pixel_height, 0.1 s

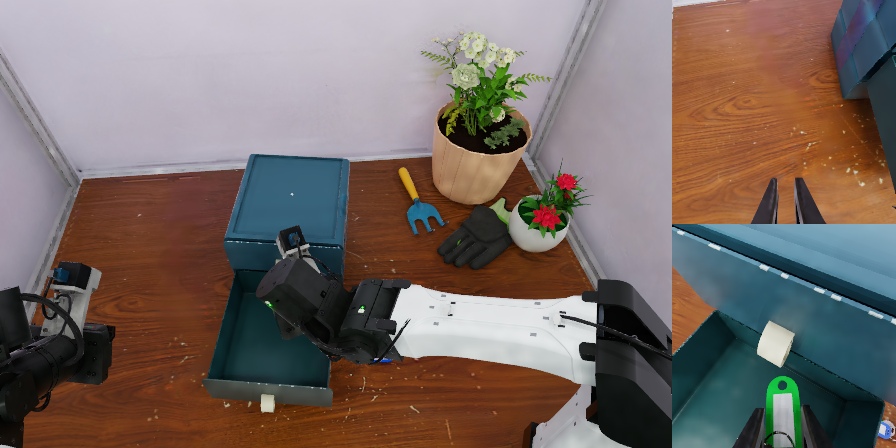R -62 605 380, -34 63 70, 91 3 42, 22. L -327 586 298, 8 70 71, 99 0 -10, 13. Camera 776, 0 76 65, 100 0 0

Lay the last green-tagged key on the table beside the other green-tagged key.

R293292176499495500478 L104333191500500500499
